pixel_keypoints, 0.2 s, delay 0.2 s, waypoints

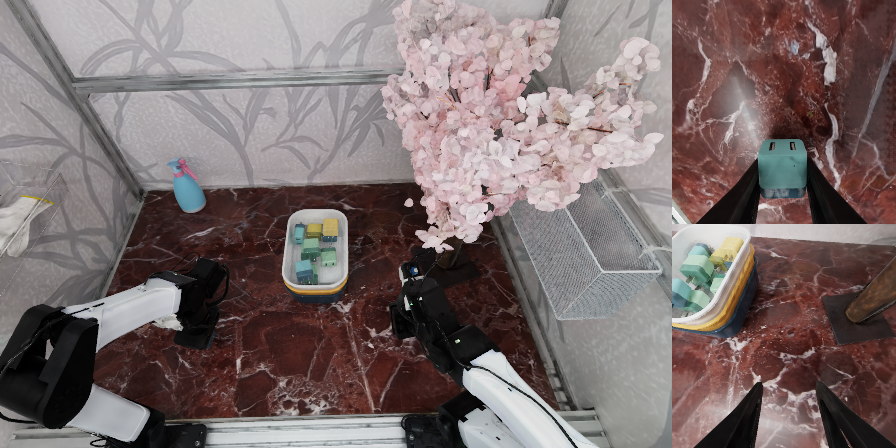R 156 182 806, -13 -9 99, 98 -18 11, 57. L -319 271 870, -15 60 79, 19 -77 61, 42. Camera 873, -2 -63 -78

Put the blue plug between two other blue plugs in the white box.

R589650500554626500585616499 L376599417386618423381629454
